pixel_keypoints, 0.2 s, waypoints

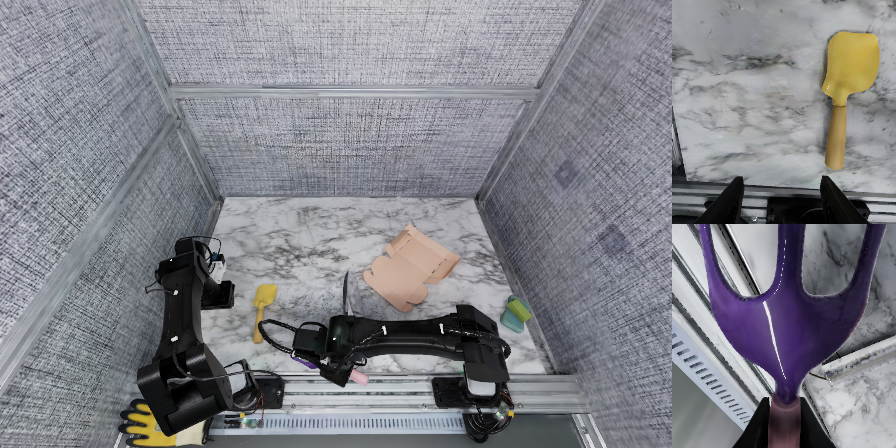R 11 374 727, 0 63 77, 41 -71 57, 21. L -322 224 784, -1 53 85, 100 -5 5, 55. Camera 882, 0 -63 -77

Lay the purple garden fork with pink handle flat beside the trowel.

R489655555488681558493674536 L370597500401617500371620500
